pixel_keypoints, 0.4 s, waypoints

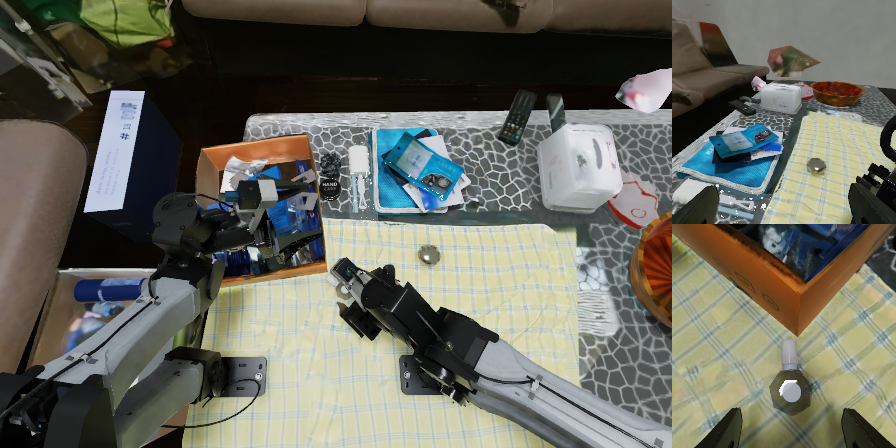R 33 133 630, -50 -13 86, 65 -71 27, 65. L -43 -22 522, 96 -25 10, 27 90 -35, 84. Camera 698, 0 -36 -93

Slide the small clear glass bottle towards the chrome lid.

R547632594498625579520580575 L400508501481526499466437502
